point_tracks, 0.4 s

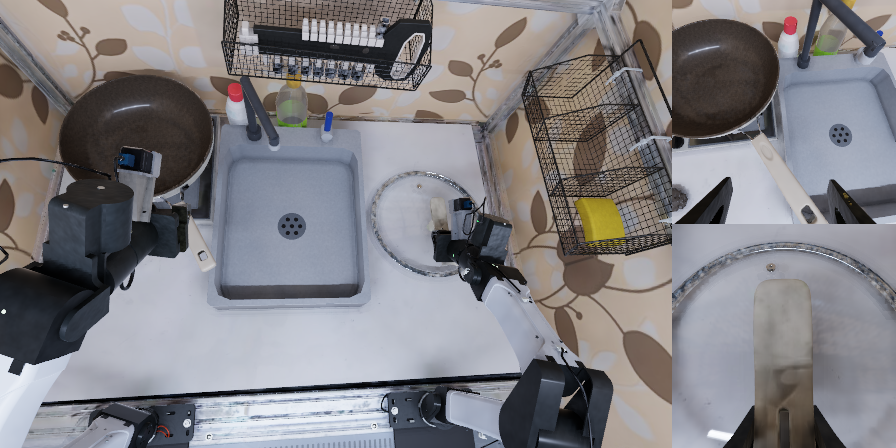R 260 28 863, -15 -31 94, 99 -1 16, 35. L -266 -25 546, -1 -43 90, 99 13 7, 66. Camera 862, 12 -32 -94
0: (465.9, 254.2, 0.751)
1: (431.0, 235.4, 0.859)
2: (451.9, 235.1, 0.868)
10: (123.4, 245.4, 0.437)
11: (193.0, 211.5, 0.549)
12: (136.7, 204.0, 0.543)

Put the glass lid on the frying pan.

0: (478.6, 246.9, 0.695)
1: (446.8, 224.3, 0.803)
2: (455.0, 224.0, 0.806)
10: (115.8, 247.9, 0.432)
11: (201.4, 216.7, 0.533)
12: (150.0, 195.4, 0.536)
